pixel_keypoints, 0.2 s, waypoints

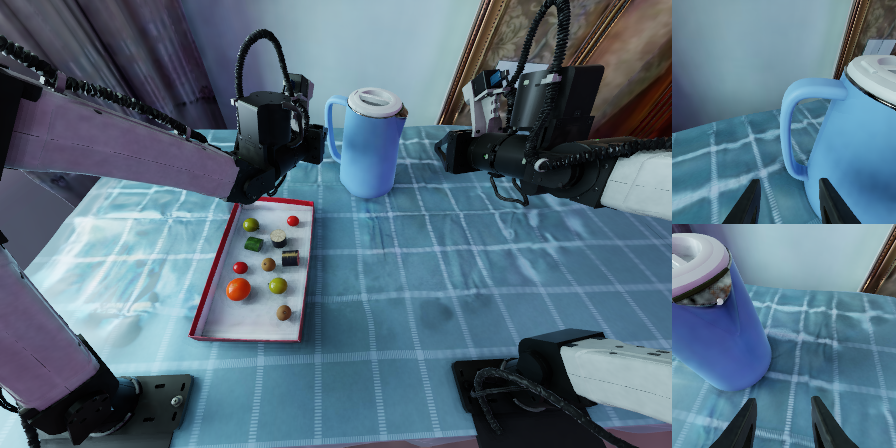R 221 -152 470, -20 -39 90, 98 -16 15, 40. L -45 -203 523, 35 -59 73, 93 26 -24, 41. Camera 462, 2 -60 -80

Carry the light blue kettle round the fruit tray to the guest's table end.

R662395500599387501625382500 L459388542496365538475359536
